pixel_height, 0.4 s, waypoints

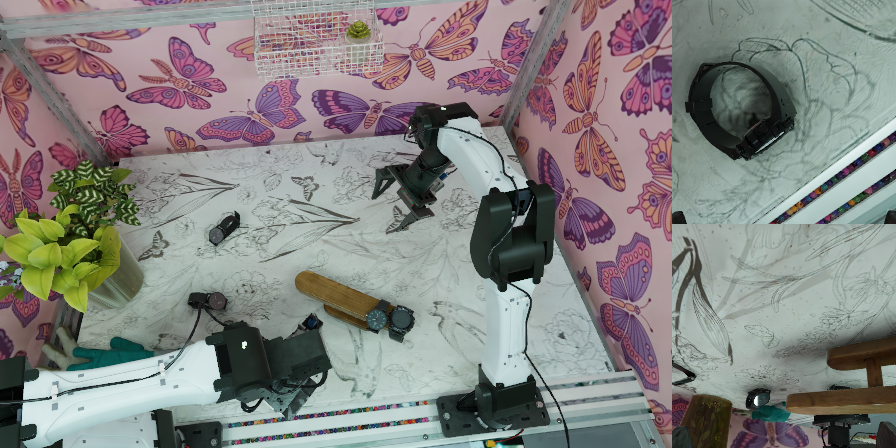R 97 719 488, -51 84 -19, 53 13 -84, 89. L -116 751 162, 2 98 20, 78 11 -62, 88. Camera 865, -2 84 54, 100 2 0

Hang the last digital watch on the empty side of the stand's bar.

R389211146500500500501 L281374104534457477501
